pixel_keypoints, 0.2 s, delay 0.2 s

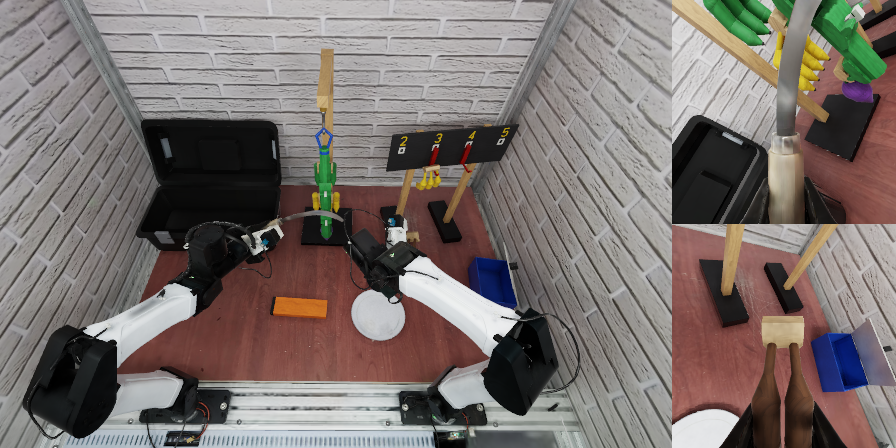R 184 84 816, 51 -13 85, 85 -5 -52, 37. L -175 9 843, 54 -51 67, 46 84 27, 22. Camera 904, 1 -62 -79

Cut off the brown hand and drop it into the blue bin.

R595537570606559537625552538 L375542481415504472411495478
